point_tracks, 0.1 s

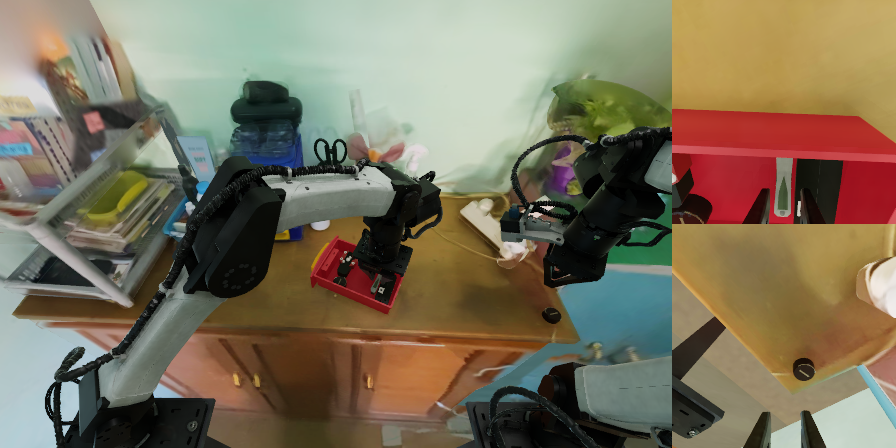R 375 92 502, 1 70 71, 63 -56 54, 19. L 91 113 617, 2 68 73, 90 30 -31, 19. Camera 555, -1 -69 -72
0: (596.1, 229.7, 0.417)
1: (550.0, 284.7, 0.492)
2: (555.1, 269.9, 0.513)
10: (384.6, 240.8, 0.530)
11: (387.6, 280.4, 0.611)
12: (370.0, 273.7, 0.623)

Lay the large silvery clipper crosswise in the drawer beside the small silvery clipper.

0: (595.9, 229.7, 0.417)
1: (549.9, 284.7, 0.492)
2: (555.0, 270.0, 0.513)
10: (385.3, 222.0, 0.479)
11: (388.5, 265.1, 0.565)
12: (369.3, 258.8, 0.576)
